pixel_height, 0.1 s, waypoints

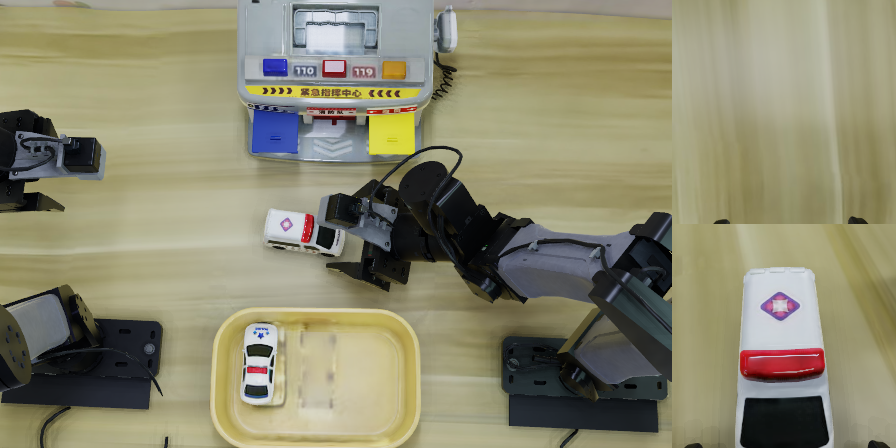R 7 1022 235, -78 61 15, 19 0 98, 75. L -318 916 274, 38 93 -2, -4 -1 -100, 55. Camera 1053, 0 97 24, 100 0 0

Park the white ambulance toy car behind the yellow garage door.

R339232043511496527501 L057183137501500500501
